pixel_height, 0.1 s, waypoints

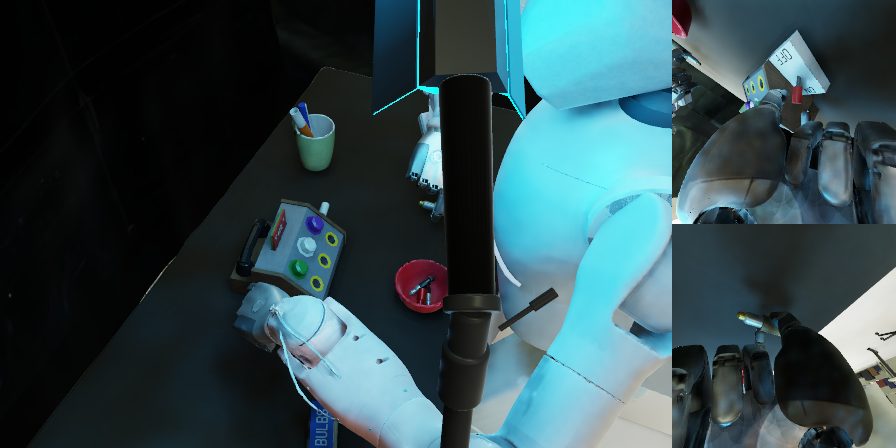R 202 939 918, 4 100 5, 54 -7 84, 20, tips -40 -87 195, -37 -113 195, -20 -80 96, 0 -81 91, 19 -87 80. L -96 919 664, 12 86 49, -97 0 24, 38, tips -44 77 199, -42 125 199, -19 77 100, 2 78 95, 21 84 84. Camera 984, 0 73 68, 100 0 0

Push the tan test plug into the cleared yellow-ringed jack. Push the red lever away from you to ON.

R439207046500500501487t500501500 L314279115532515502503t500501500i500499500r500500500
